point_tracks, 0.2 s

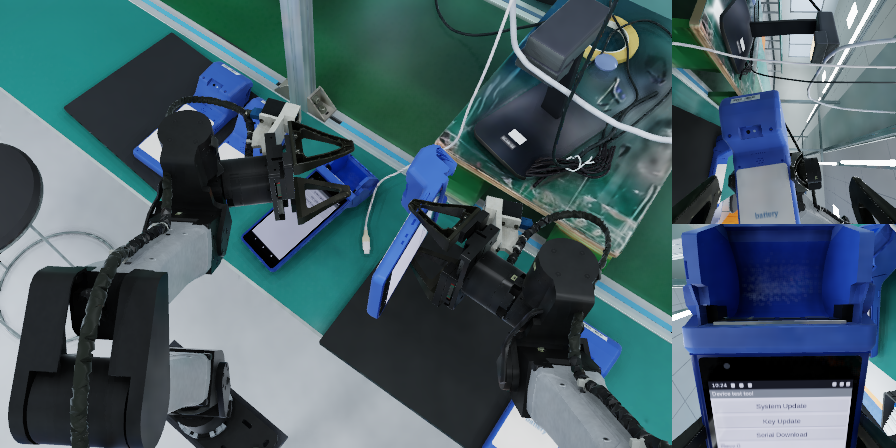R 94 8 693, -75 -53 40, -3 63 78, 80. L 8 -64 698, 99 -12 9, 2 -48 -87, 93. Camera 811, 0 -48 -88
0: (500.2, 287.3, 0.645)
1: (420.2, 202.8, 0.654)
2: (409.0, 254.7, 0.732)
10: (242.9, 181.9, 0.687)
11: (343.6, 142.7, 0.649)
12: (341.0, 195.4, 0.747)

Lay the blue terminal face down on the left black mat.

0: (503.0, 281.8, 0.623)
1: (417.3, 201.1, 0.624)
2: (408.2, 238.7, 0.697)
10: (250.5, 190.1, 0.678)
11: (351.8, 146.6, 0.638)
12: (349.8, 200.7, 0.737)
